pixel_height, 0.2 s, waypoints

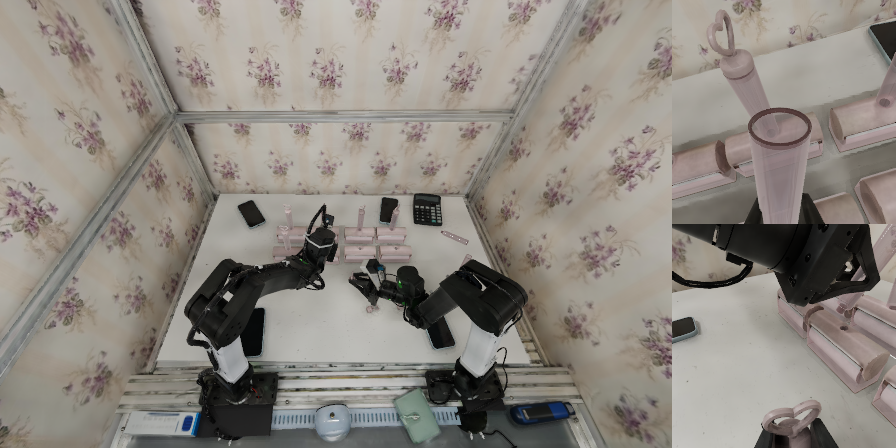R 64 782 418, -87 22 43, 45 5 89, 21. L -32 746 556, 11 47 87, 96 18 -22, 19. Camera 875, 1 77 63, 100 -1 0

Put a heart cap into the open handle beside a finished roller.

R353278101503500503494 L325237128500500499495
